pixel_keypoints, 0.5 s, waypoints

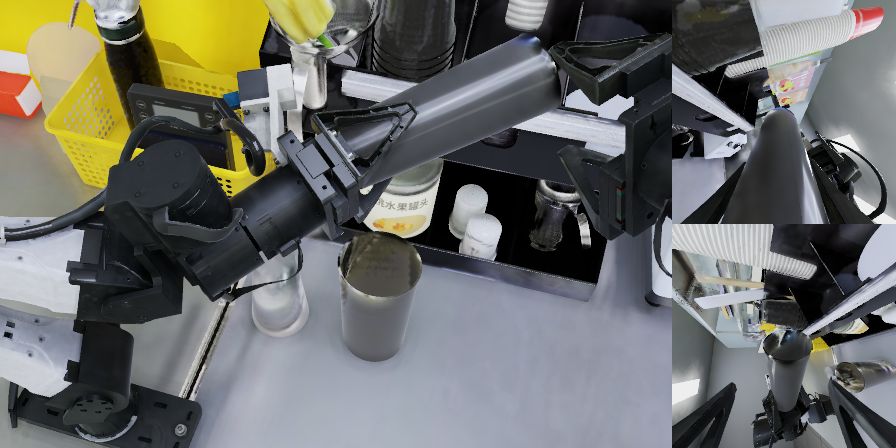R 174 -85 522, -46 -51 73, 28 70 66, 91. L 50 -72 567, 83 -55 12, -6 -29 -95, 57. Camera 770, 0 -59 -81

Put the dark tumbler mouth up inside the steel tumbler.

R819396589693204578706383572 L437487500563341512560390488
